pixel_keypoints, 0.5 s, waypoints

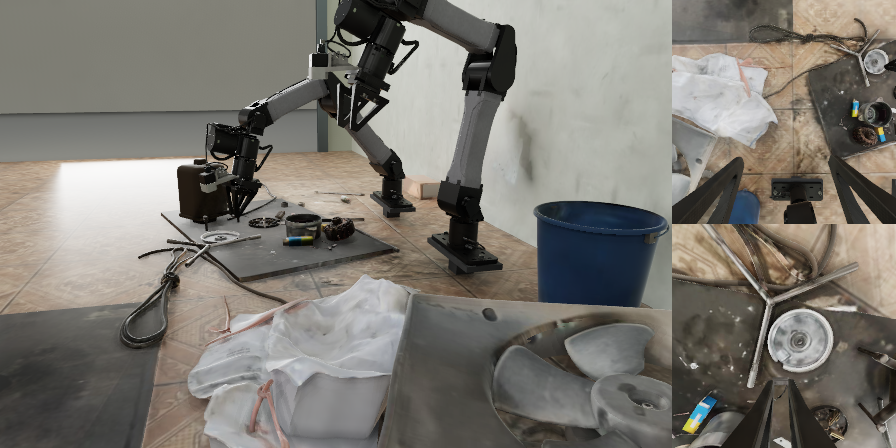R -263 -33 1349, -21 97 11, -66 -22 71, 16. L 24 -192 971, -41 90 15, -22 -26 94, 92. Camera 410, 0 -96 -27

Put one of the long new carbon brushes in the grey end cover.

R396422518391490523388487514 L539258500
